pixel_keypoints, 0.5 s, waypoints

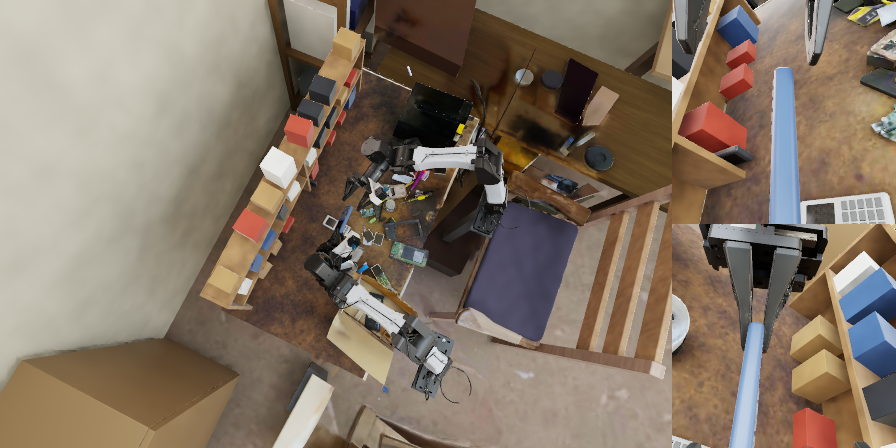R 55 -70 1162, -59 80 10, -71 -46 -53, 67. L 8 29 1175, 17 -81 57, 77 47 43, 12. Camera 1325, 0 -24 -97

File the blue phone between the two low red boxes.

R535430522522481522505464532 L497558495505514492501510496
